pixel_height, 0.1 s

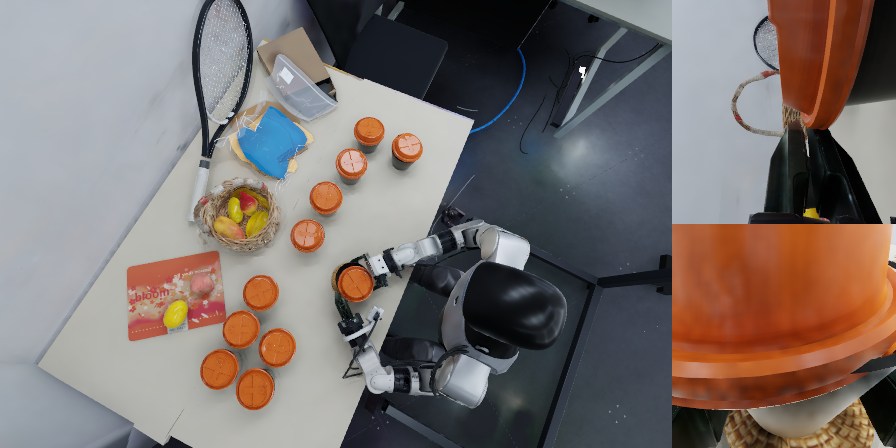R 44 919 88, -90 19 -39, -39 3 92, 68. L 8 866 49, -43 0 90, 0 100 1, 2. Camera 955, 0 96 27, 100 0 0

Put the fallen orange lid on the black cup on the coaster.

R351281038500500500491 L339294089500501500499
